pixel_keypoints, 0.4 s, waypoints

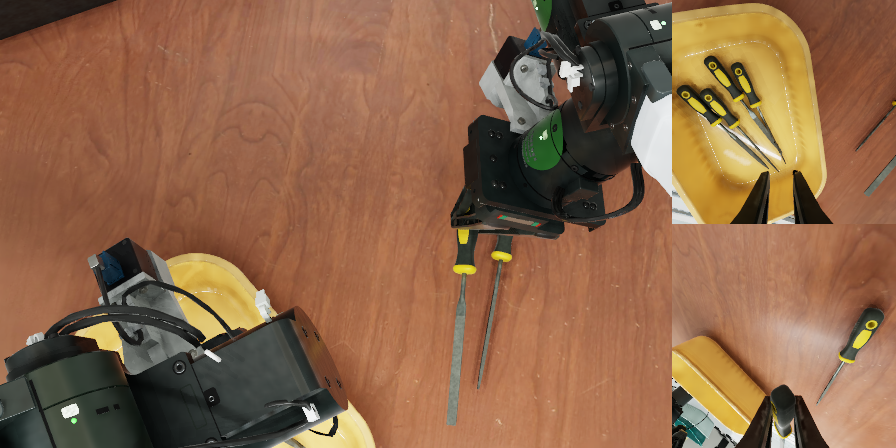R 106 -4 692, -42 37 83, 91 18 38, 16. L -73 116 617, 12 4 99, 86 -51 -8, 17. Camera 756, 0 -28 -96

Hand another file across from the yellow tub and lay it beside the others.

R790379543680465548702473537 L359811492404746499354802488
